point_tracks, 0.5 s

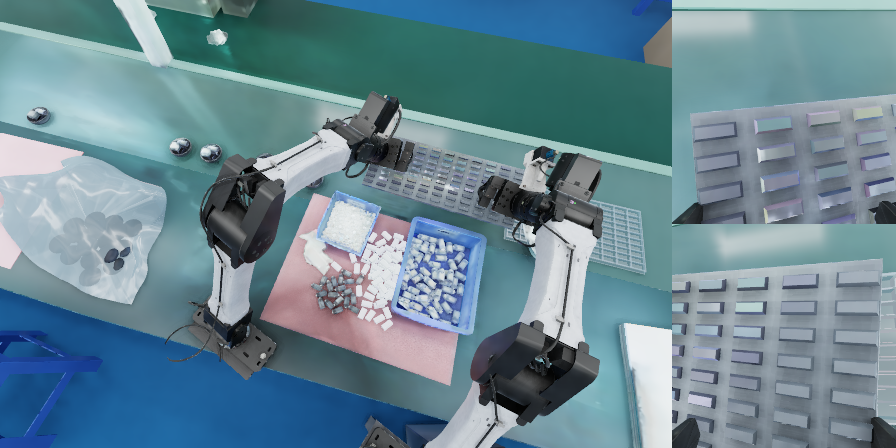R 369 -58 747, -2 -22 97, 94 34 10, 95. L 136 -172 818, 51 -7 86, 82 32 -46, 95. Camera 798, 0 -41 -91
0: (533.5, 207.2, 0.630)
1: (478.4, 189.0, 0.741)
2: (524.0, 206.8, 0.752)
10: (370.7, 147.6, 0.716)
11: (413.3, 159.1, 0.792)
12: (371.0, 148.4, 0.845)

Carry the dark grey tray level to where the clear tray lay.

0: (552.3, 224.5, 0.584)
1: (491.8, 197.6, 0.691)
2: (537.7, 218.8, 0.707)
10: (389.8, 148.8, 0.670)
11: (436.5, 162.9, 0.737)
12: (392.8, 147.4, 0.796)
